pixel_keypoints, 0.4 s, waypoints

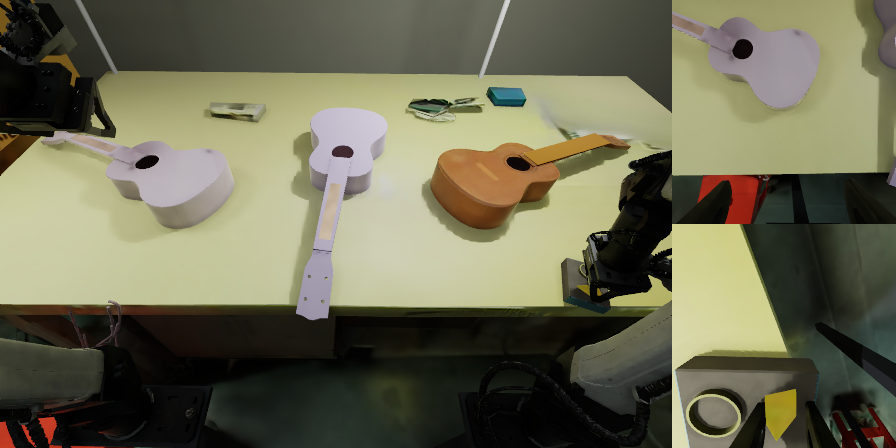R 472 119 577, 17 71 68, -33 69 -65, 28. L -345 -127 423, 0 18 98, 100 1 0, 80. Camera 553, 0 -65 -76

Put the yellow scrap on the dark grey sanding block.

R815500414773549443780596424 L146270499282359499203357500
